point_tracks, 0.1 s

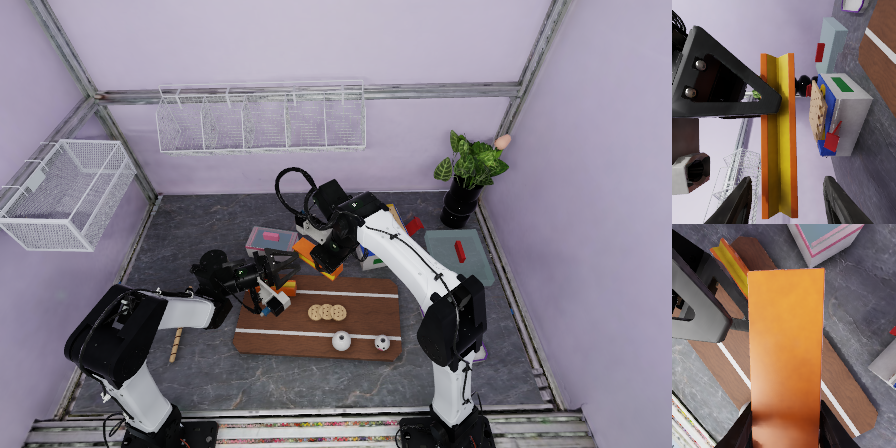R -26 92 827, -32 48 81, 62 -54 57, 42. L -102 94 842, 93 -28 23, -1 62 78, 49. Camera 881, -1 -64 -77
0: (341.6, 240.0, 0.729)
1: (316.7, 270.3, 0.809)
2: (333.1, 254.6, 0.844)
10: (246.0, 277.7, 0.814)
11: (295.8, 269.6, 0.869)
12: (293.3, 254.4, 0.815)

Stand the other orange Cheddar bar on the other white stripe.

0: (341.7, 240.0, 0.729)
1: (322.5, 264.7, 0.821)
2: (327.8, 259.7, 0.833)
10: (252.7, 277.9, 0.815)
11: (301.7, 271.6, 0.873)
12: (300.3, 255.1, 0.820)
